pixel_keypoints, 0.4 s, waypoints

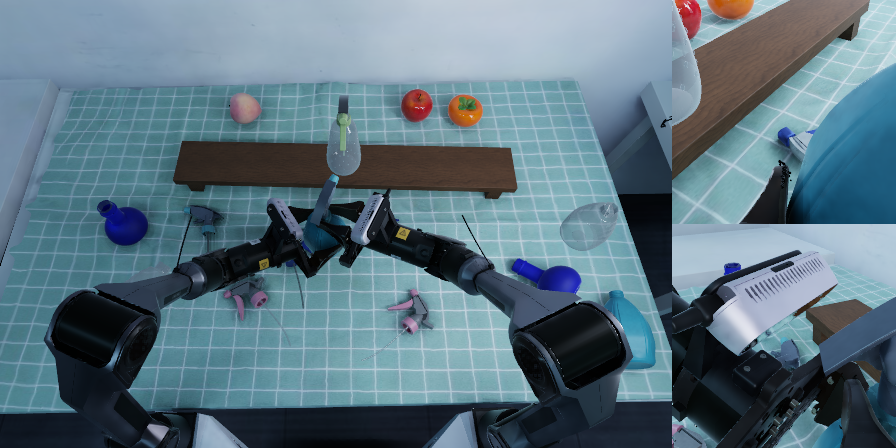R -16 -15 746, -88 -32 35, 44 -81 38, 27. L -20 13 813, 83 -31 47, 51 77 -38, 81. Camera 857, -2 -43 -90

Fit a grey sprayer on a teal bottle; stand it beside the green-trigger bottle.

R551524509487498518493484504 L434541500497528509481491490
